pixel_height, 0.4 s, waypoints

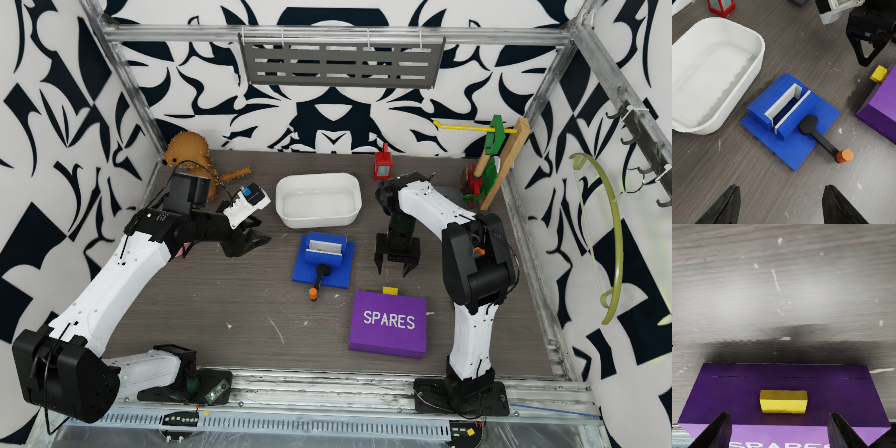R 141 839 435, -6 95 -30, 99 2 -13, 55. L -163 690 455, 66 66 36, 49 -1 -87, 50. Camera 925, 0 82 57, 100 0 0

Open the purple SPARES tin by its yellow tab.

R394275094495500498501 L261231235500500500499
